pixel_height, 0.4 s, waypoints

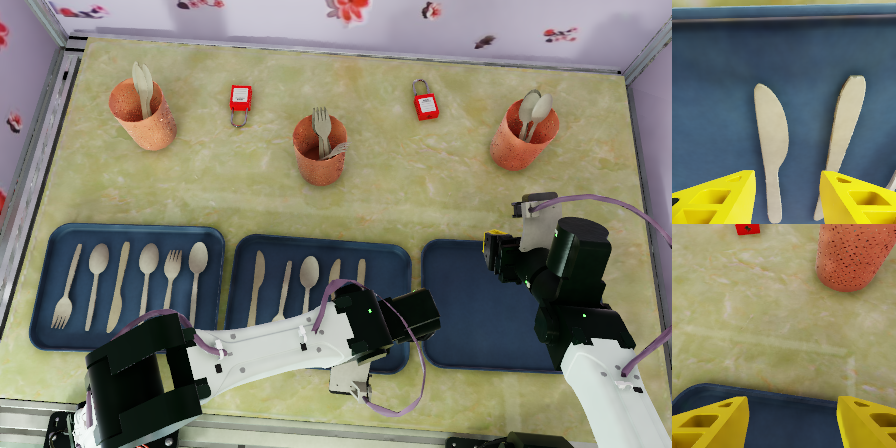R 283 763 261, -7 68 73, 100 0 10, 46. L 37 838 136, -2 97 23, -99 -4 9, 33. Camera 879, 1 94 34, 100 -1 0

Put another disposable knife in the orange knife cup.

R512235115500500500501 L356326025493499496499
